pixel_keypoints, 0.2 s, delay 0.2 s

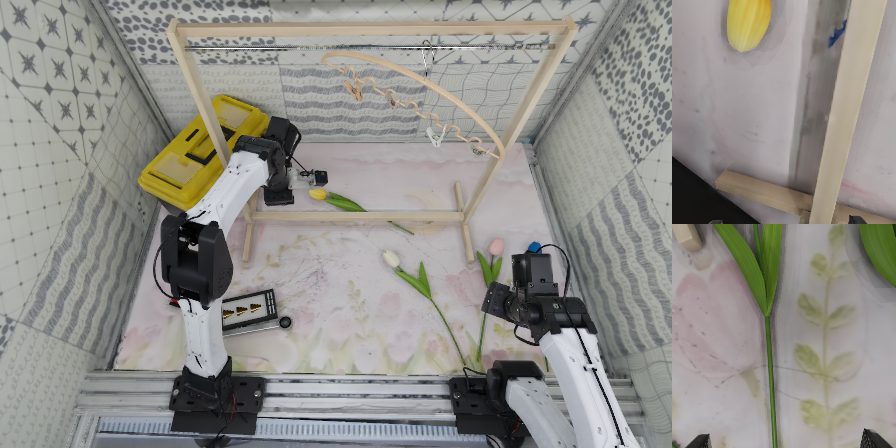R 374 176 834, 16 14 98, 93 32 -20, 69. L -134 -82 959, 1 22 98, 9 97 -22, 56. Camera 921, -1 -51 -86

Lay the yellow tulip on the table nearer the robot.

R685626500647610500690632499 L457416599471457585478423579
